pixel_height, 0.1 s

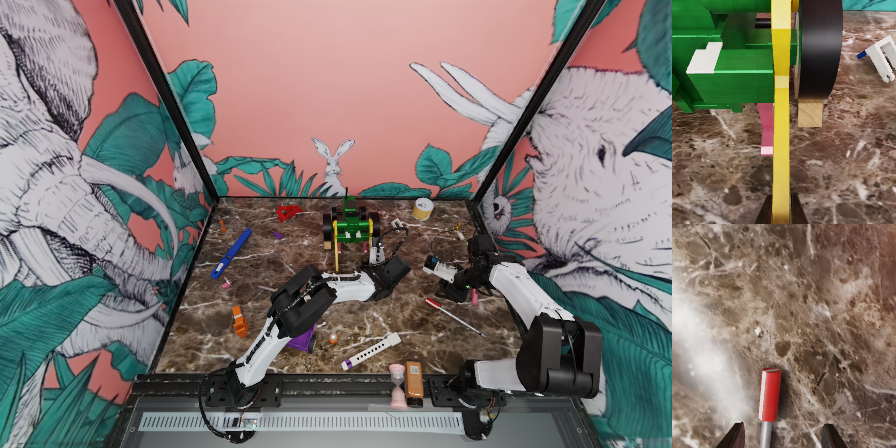R 343 790 386, -32 92 20, 52 0 85, 42. L 140 817 513, -5 51 86, 100 1 5, 8. Camera 880, 1 77 63, 100 -2 0

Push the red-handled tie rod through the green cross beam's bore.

R443294076482505473501 L372258070503499499492
